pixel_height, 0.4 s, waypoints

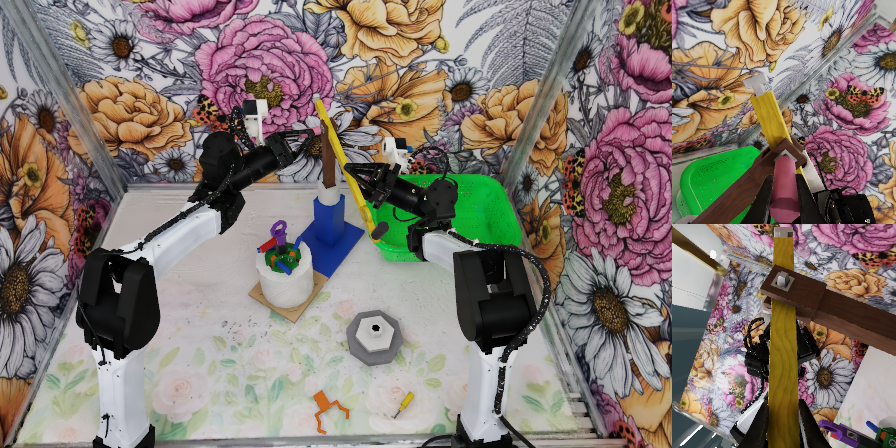R 29 553 613, -91 -28 30, -15 91 38, 20. L -57 514 673, 81 -16 56, 29 -72 -63, 15. Camera 876, 0 76 65, 100 0 0

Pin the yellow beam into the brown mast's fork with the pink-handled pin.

R350170322500500500480 L311136361500502500485
